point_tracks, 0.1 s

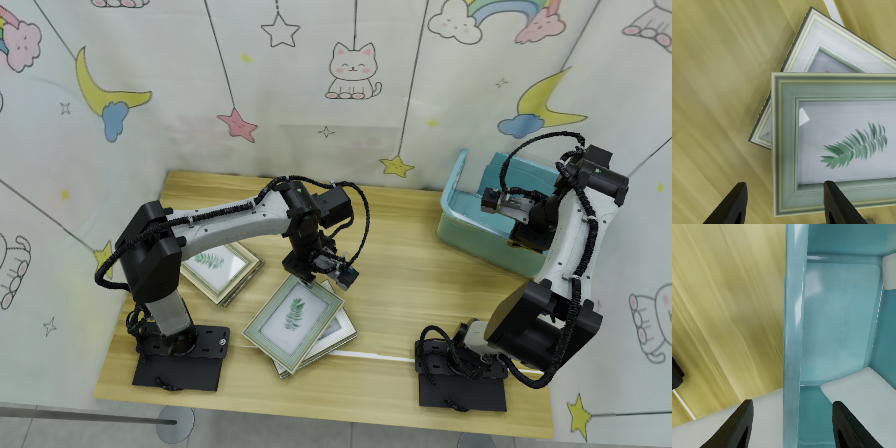R 373 16 836, -10 28 96, 43 -85 29, 54. L -44 112 884, 13 65 75, -58 66 -48, 49. Camera 955, 1 -46 -89
0: (552.4, 214.1, 0.722)
1: (511.2, 247.1, 0.825)
2: (522.0, 216.4, 0.847)
10: (305.6, 241.5, 0.795)
11: (306.3, 287.2, 0.868)
12: (325.3, 264.2, 0.901)

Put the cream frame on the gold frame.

0: (552.3, 214.1, 0.722)
1: (511.2, 247.1, 0.826)
2: (522.0, 216.4, 0.847)
10: (304.1, 242.8, 0.796)
11: (303.4, 289.0, 0.868)
12: (322.5, 266.0, 0.903)
